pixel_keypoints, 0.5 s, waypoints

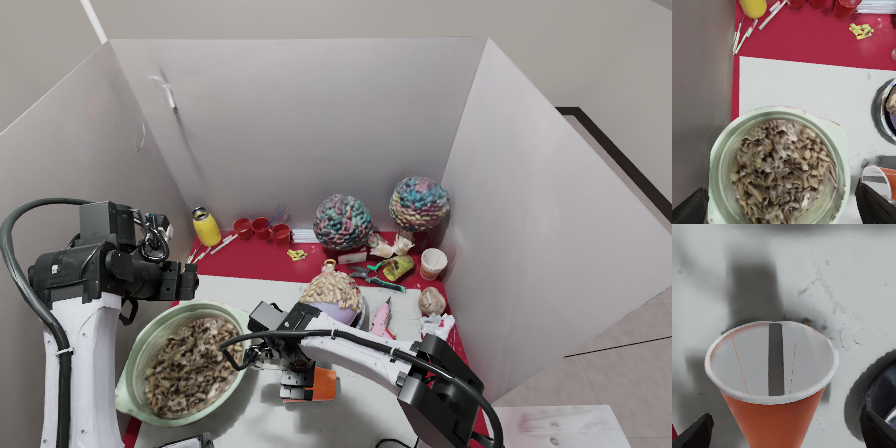R -78 330 738, -7 63 77, 4 -77 64, 92. L -317 113 629, -4 23 97, 100 0 4, 92. Camera 861, 1 -65 -76

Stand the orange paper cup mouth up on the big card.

R469709549468775541474698540 L300582500
